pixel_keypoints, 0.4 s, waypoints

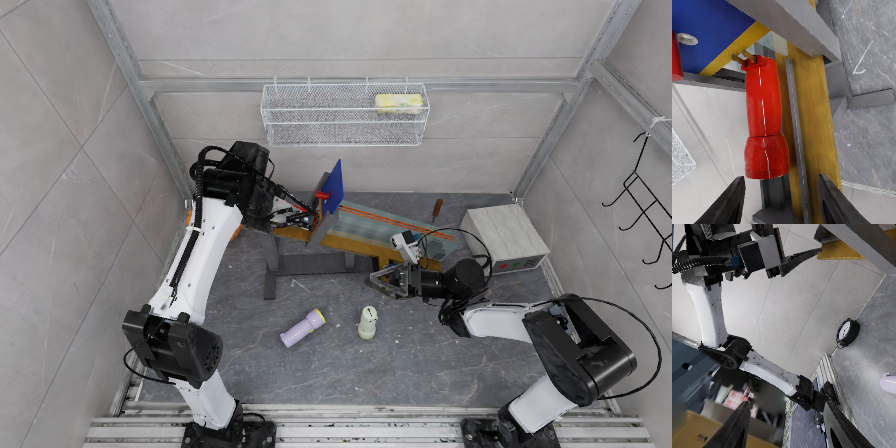R 77 118 728, -99 -9 -10, -12 29 95, 54. L -142 -28 792, 14 12 98, -32 94 -7, 55. Camera 896, 0 -63 -77

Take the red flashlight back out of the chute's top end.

R590589500540579495532586504 L416474481439505487451454471
